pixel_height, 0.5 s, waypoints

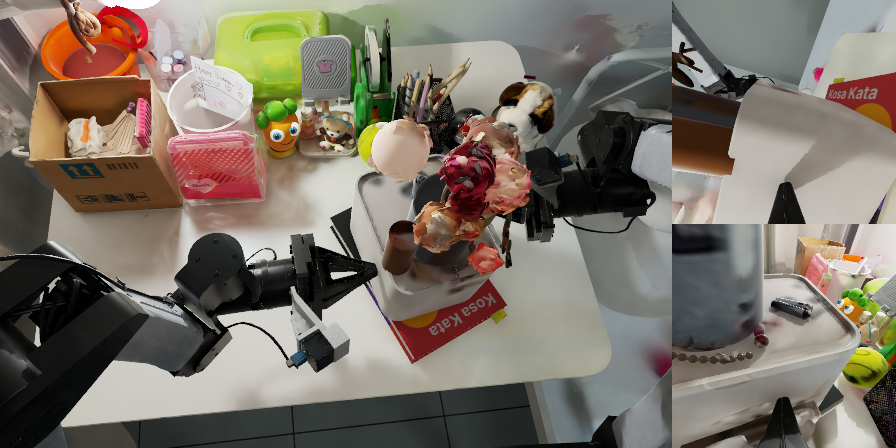R 185 607 297, -95 30 2, 0 -7 100, 0. L 44 609 206, 98 6 17, -1 95 -30, 0. Camera 728, 1 91 40, 100 -1 0

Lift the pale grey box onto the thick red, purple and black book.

R471204122496497500500 L373278117501499501500
